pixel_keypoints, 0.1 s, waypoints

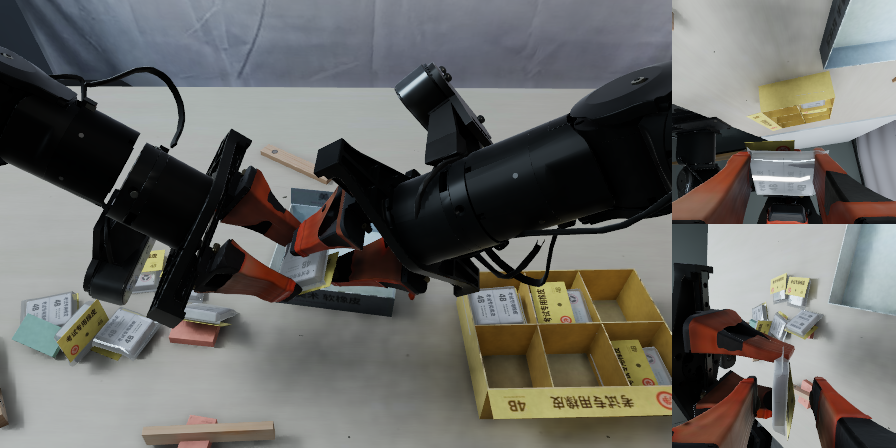R -5 21 436, -76 29 58, 64 52 57, 39. L -38 29 447, 82 46 34, 18 -78 61, 41. Camera 476, -1 -71 -71

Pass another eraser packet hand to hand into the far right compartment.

R637470501464511497519574504 L305440498455537471448568526
